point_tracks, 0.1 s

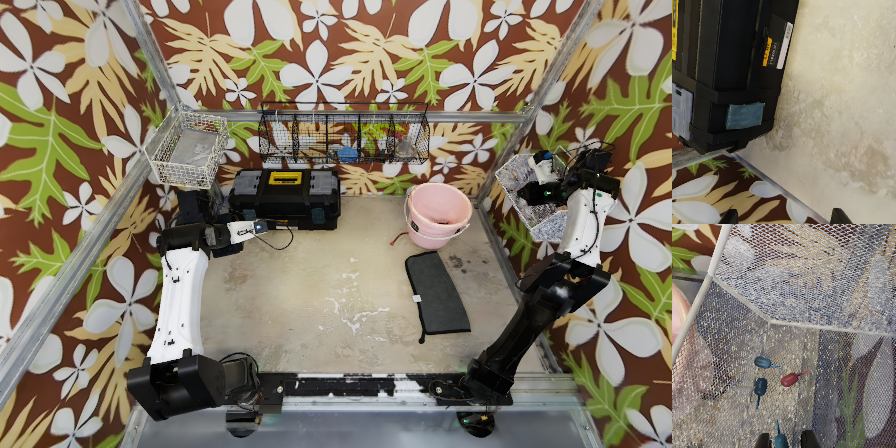R 578 -95 845, -8 -9 99, 99 -14 7, 12. L -269 27 755, 12 -2 99, 21 98 0, 44. Camera 882, 0 -63 -78
0: (558.0, 192.0, 0.726)
1: (518.7, 193.8, 0.844)
2: (528.3, 192.4, 0.846)
10: (213.7, 236.6, 0.636)
11: (240.7, 245.1, 0.755)
12: (235.8, 222.2, 0.755)

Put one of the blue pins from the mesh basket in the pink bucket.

0: (556.3, 193.1, 0.734)
1: (516.7, 195.0, 0.851)
2: (525.7, 193.4, 0.854)
10: (213.7, 236.5, 0.636)
11: (240.6, 245.1, 0.755)
12: (235.7, 222.1, 0.755)
